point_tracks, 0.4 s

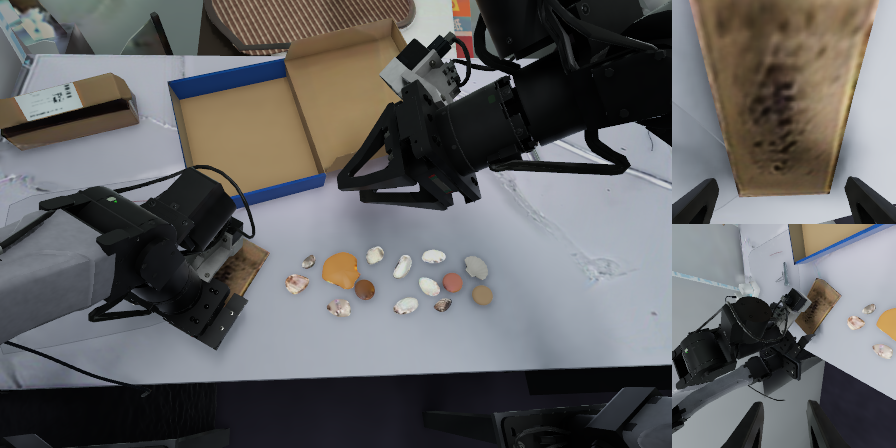R 24 -37 355, -78 31 54, 62 30 73, 33. L -190 118 529, -6 44 89, 89 42 -15, 92. Camera 560, 4 -42 -91
0: (492.5, 125.9, 0.291)
1: (344.5, 172.7, 0.336)
2: (377.4, 194.4, 0.375)
10: (168.8, 282.7, 0.422)
11: (232.5, 328.7, 0.521)
12: (164.1, 291.4, 0.538)

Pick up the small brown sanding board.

0: (492.6, 125.8, 0.291)
1: (344.8, 172.8, 0.336)
2: (377.2, 194.2, 0.374)
10: (173.7, 285.9, 0.436)
11: (236.5, 328.1, 0.536)
12: (169.9, 291.8, 0.553)
